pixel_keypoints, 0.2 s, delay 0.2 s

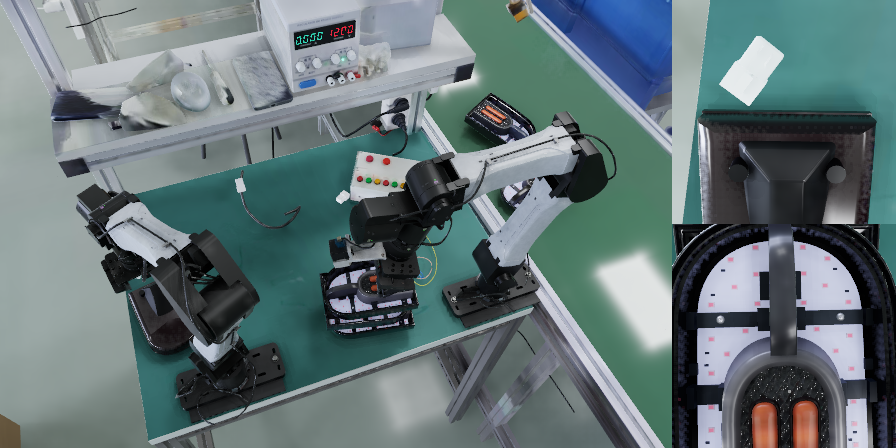R 80 89 995, -25 56 79, -10 -83 55, 78. L -366 99 1072, -10 45 89, 85 -42 31, 78. Camera 1031, 0 -59 -81

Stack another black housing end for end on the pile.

R583474507564561514567496510 L300539500338558501288594499
